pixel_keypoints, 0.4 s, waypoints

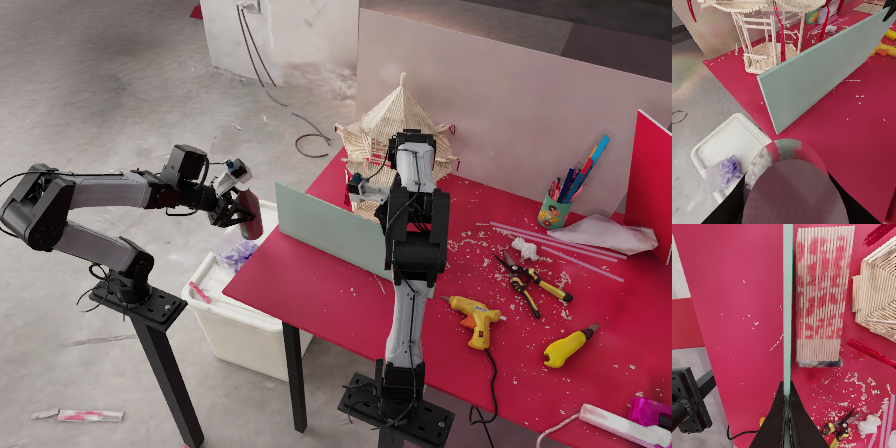R 113 17 1253, -18 64 75, 52 -59 62, 5. L -206 -36 1354, 77 20 60, 33 69 -65, 55. Camera 1062, 0 -70 -71

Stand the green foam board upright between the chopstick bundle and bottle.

R568449496550507500554499497 L389486479437504498423481488
